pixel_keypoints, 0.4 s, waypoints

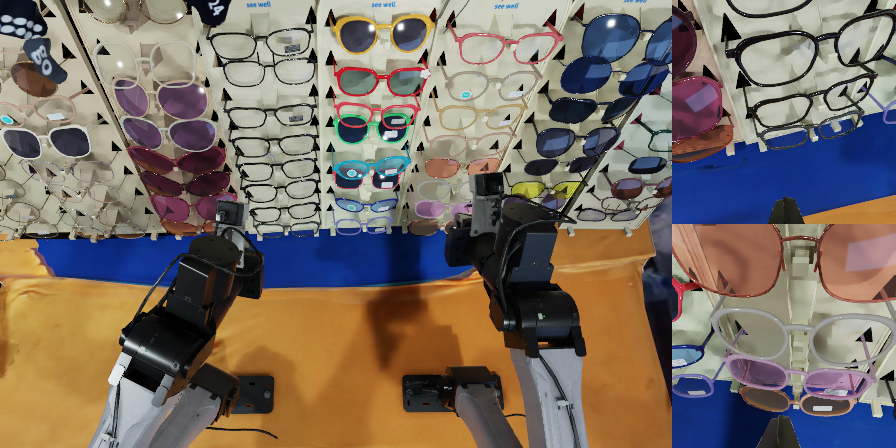R 209 -8 698, -14 -47 87, 99 -9 11, 0. L -146 37 676, 14 -44 89, 98 16 -8, 0. Camera 903, 2 -33 -94

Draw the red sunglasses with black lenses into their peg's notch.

R608575597579481516591477517 L452590607481497527470493528
